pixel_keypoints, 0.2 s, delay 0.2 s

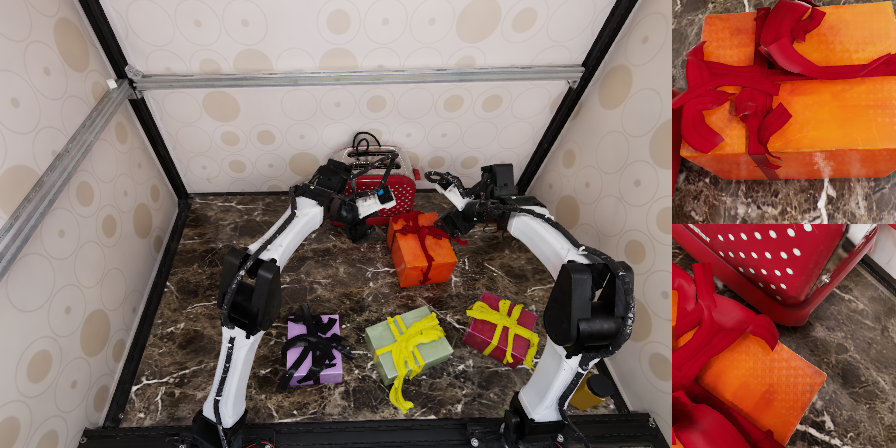R 300 -26 941, -34 2 94, 72 -63 27, 78. L 107 4 905, 77 28 58, 14 81 -58, 70. Camera 877, 0 -64 -77

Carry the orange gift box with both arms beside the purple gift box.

R661480512617515494620467492 L516486521553525522546488517
